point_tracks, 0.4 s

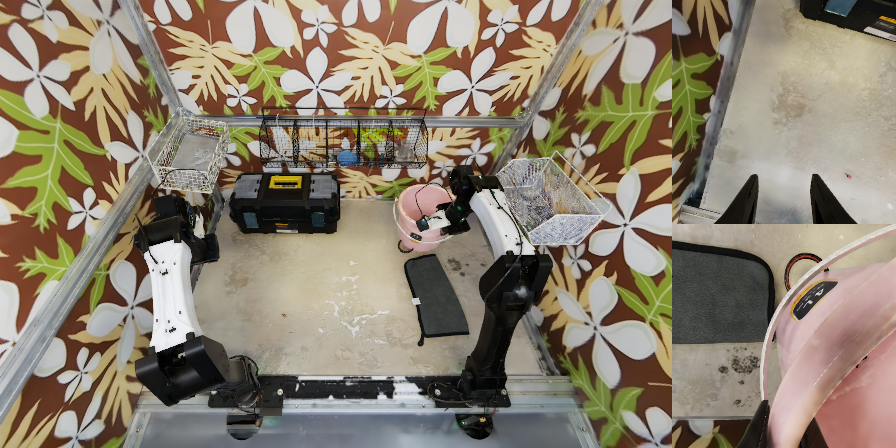R 348 19 895, -4 47 88, -25 -86 45, 17. L -351 87 747, -11 28 95, 96 -20 17, 36. Camera 894, 0 -63 -78
0: (458.3, 211.2, 0.789)
1: (444.9, 234.9, 0.887)
2: (440.1, 225.1, 0.903)
10: (189.5, 247.2, 0.632)
11: (217.9, 253.6, 0.751)
12: (196.3, 258.2, 0.742)

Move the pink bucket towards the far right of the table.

0: (458.6, 208.2, 0.805)
1: (442.9, 228.0, 0.910)
2: (440.5, 222.7, 0.918)
10: (189.5, 247.2, 0.632)
11: (218.1, 253.5, 0.751)
12: (196.2, 258.1, 0.742)
